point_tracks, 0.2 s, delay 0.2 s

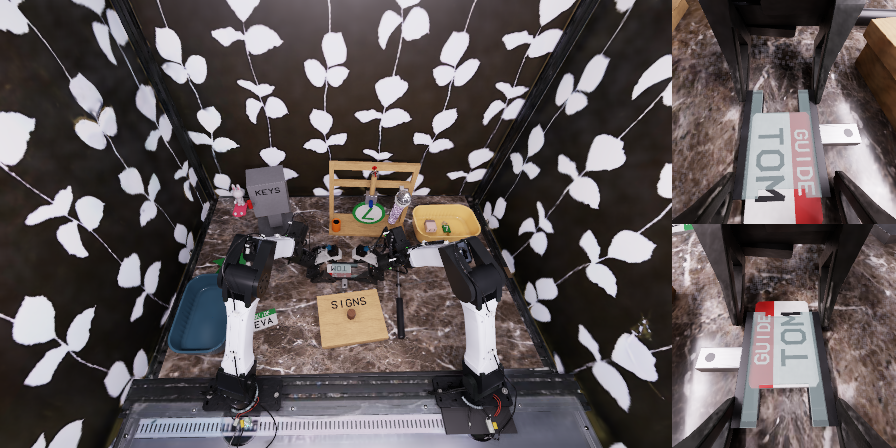R 76 164 986, -83 33 46, 5 -77 64, 70. L -11 164 985, 78 42 46, -3 77 -64, 76. Camera 873, 1 -64 -77
0: (388.3, 261.2, 0.932)
1: (357.5, 281.6, 0.958)
2: (357.5, 259.5, 1.015)
10: (304.7, 258.1, 0.930)
11: (332.3, 282.4, 0.955)
12: (333.3, 258.8, 1.016)

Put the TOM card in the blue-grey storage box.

0: (388.3, 261.2, 0.932)
1: (357.5, 280.1, 0.961)
2: (357.5, 260.8, 1.011)
10: (299.1, 258.3, 0.930)
11: (327.2, 282.4, 0.954)
12: (328.5, 258.8, 1.015)
